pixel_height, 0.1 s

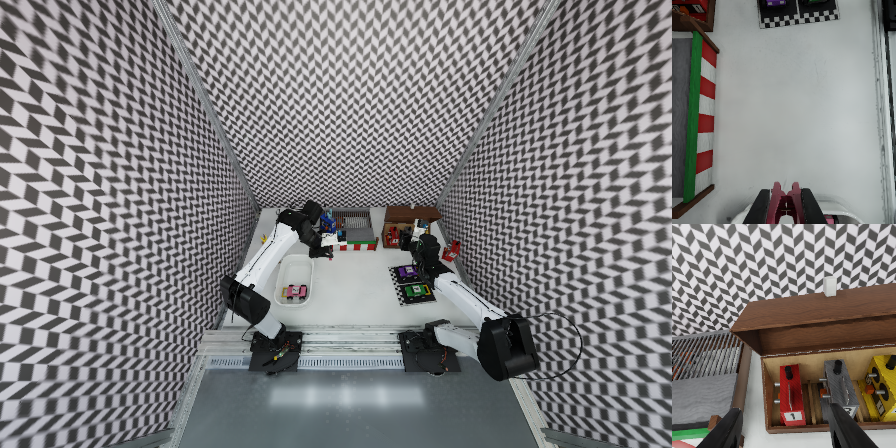R 313 674 498, -1 30 95, 99 12 -3, 52. L -28 639 375, 53 85 0, -1 0 -100, 18. Camera 896, -1 77 63, 100 1 0

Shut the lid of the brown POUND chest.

R415228275489508509501 L331253256500500500494
